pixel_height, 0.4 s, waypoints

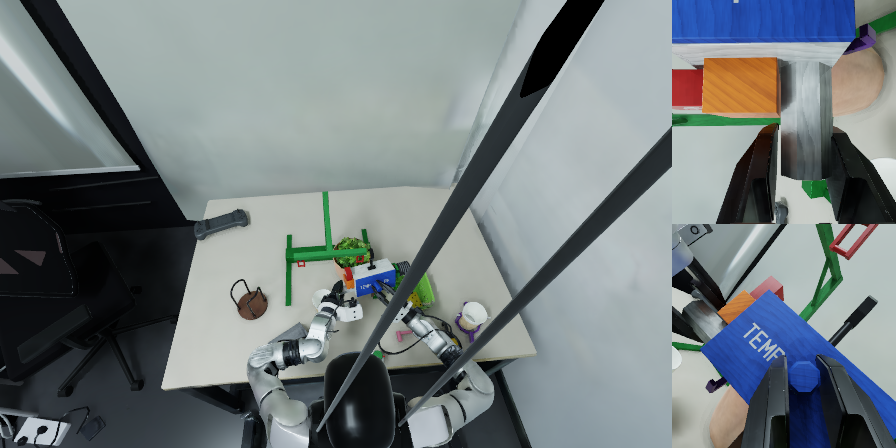R 111 812 414, -72 -23 66, 62 -64 45, 16. L 9 852 432, 31 30 90, 9 93 -34, 24. Camera 1023, -1 78 62, 100 1 0

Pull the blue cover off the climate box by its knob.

R380290218500500500484 L342287171500500500476
